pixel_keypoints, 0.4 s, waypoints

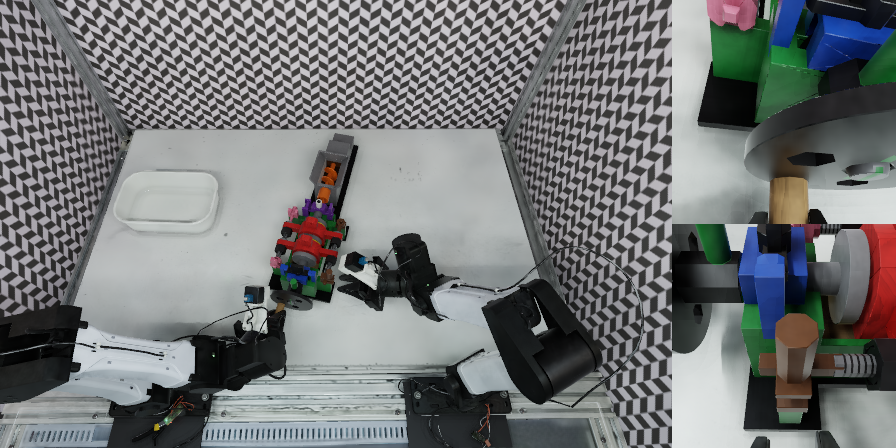R 19 134 877, -86 8 51, 21 -84 49, 19. L -127 198 852, 32 -37 87, 95 6 -32, 17. Camera 880, 1 -52 -85

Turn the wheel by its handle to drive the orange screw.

R557591507507601511510581507 L414690500446636503438634497
